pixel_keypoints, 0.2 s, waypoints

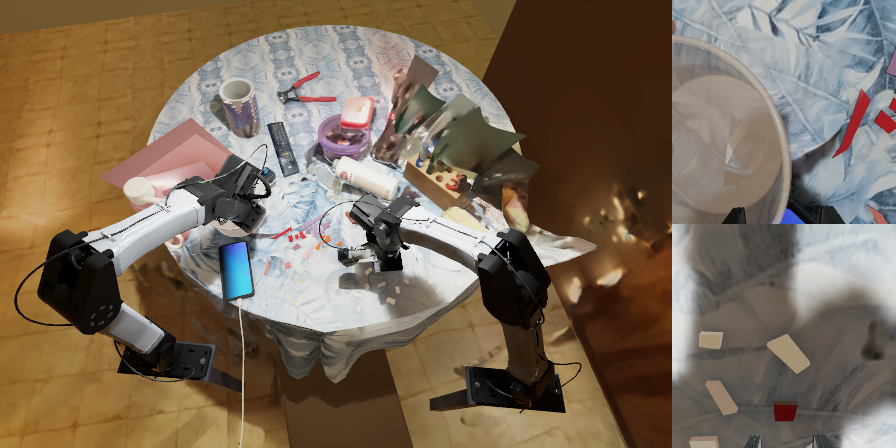R 119 106 951, 0 48 88, -7 -87 48, 26. L -208 -26 929, 11 8 99, 80 58 -14, 37. Camera 924, 1 -48 -88

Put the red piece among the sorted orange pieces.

R552532502548577499545548504 L399476500425493501409476500
